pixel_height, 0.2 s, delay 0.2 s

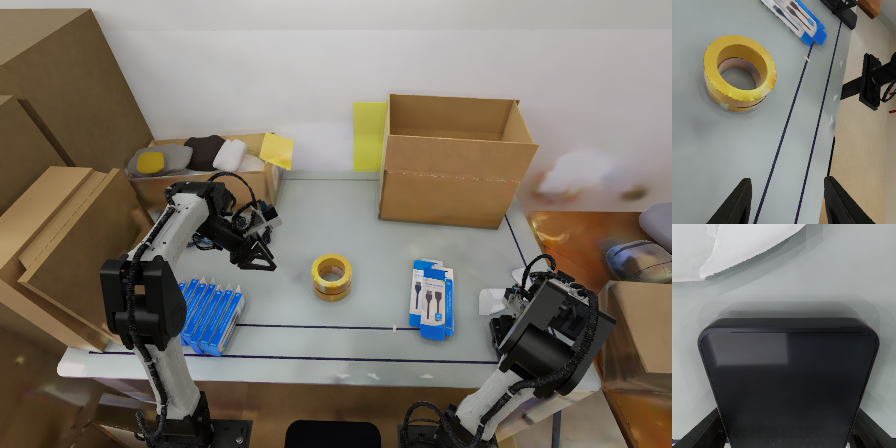R 430 841 339, -1 100 0, 100 1 -7, 78. L -165 656 467, 72 68 -12, 28 -45 -85, 48. Camera 850, -1 75 66, 100 1 0

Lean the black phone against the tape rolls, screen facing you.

R512344008500500500459 L269259215499501492499
